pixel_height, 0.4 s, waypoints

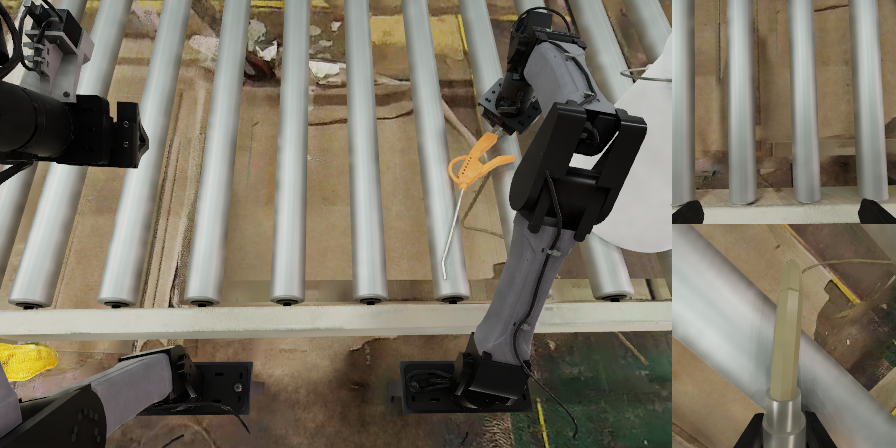R 360 662 503, 23 96 17, 69 -4 -72, 24. L -269 398 273, -1 89 46, 100 1 -2, 92. Camera 698, 2 92 39, 100 -2 0

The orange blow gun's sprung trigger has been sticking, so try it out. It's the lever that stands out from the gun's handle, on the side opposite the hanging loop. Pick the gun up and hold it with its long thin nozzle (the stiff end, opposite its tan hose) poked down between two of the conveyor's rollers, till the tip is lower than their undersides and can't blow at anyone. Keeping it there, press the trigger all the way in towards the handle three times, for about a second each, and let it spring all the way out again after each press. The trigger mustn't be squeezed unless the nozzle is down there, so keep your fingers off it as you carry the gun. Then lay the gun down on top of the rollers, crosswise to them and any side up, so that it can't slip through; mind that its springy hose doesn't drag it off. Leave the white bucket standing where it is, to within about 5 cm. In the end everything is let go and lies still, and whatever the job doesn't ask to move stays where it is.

R501126038499499501476
